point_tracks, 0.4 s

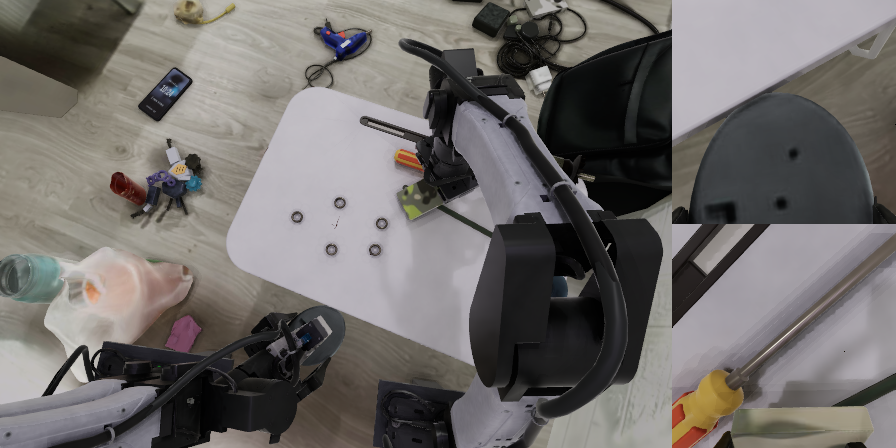R 180 -71 651, 16 24 96, 43 86 -28, 47. L -47 192 641, 56 -21 80, 60 77 -22, 86. Camera 667, -6 -24 -97
0: (452.4, 152.1, 0.536)
1: (433.4, 165.6, 0.661)
2: (453.4, 198.4, 0.642)
10: (254.7, 378.4, 0.545)
11: (326.7, 367.0, 0.629)
12: (289.1, 313.8, 0.652)

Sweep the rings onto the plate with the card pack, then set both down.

0: (450.2, 162.8, 0.529)
1: (438.0, 183.8, 0.647)
2: (444.7, 195.1, 0.641)
10: (257.6, 378.6, 0.543)
11: (322.2, 357.5, 0.632)
12: (299.7, 324.3, 0.646)
